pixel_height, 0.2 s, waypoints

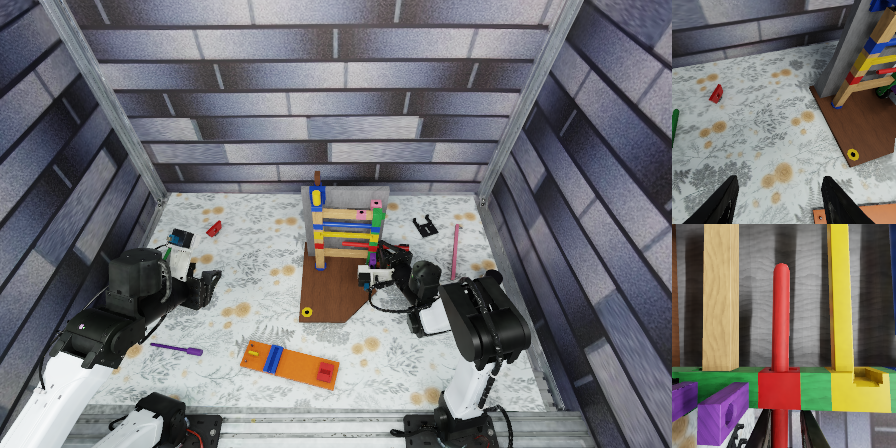R 126 745 539, -43 8 90, 1 -100 9, 22. L -279 613 380, 24 57 79, 95 0 -30, 60. Camera 875, 0 77 64, 100 0 0

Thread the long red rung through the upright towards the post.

R382248127499500500499 L204271262500500500501
